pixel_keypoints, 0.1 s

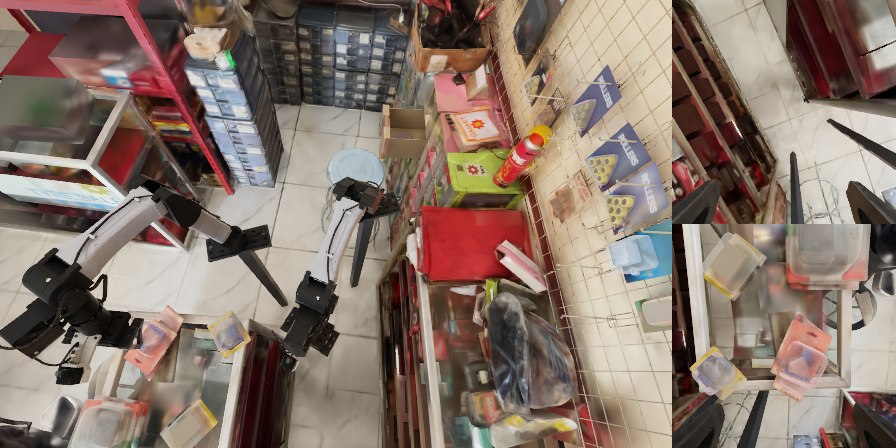R -491 265 734, -3 69 73, -100 -8 3, 92. L -73 312 880, -13 66 74, -88 -42 22, 91. Camera 1313, 0 -41 -91

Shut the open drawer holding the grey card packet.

R255638500 L504635485479659477522681485
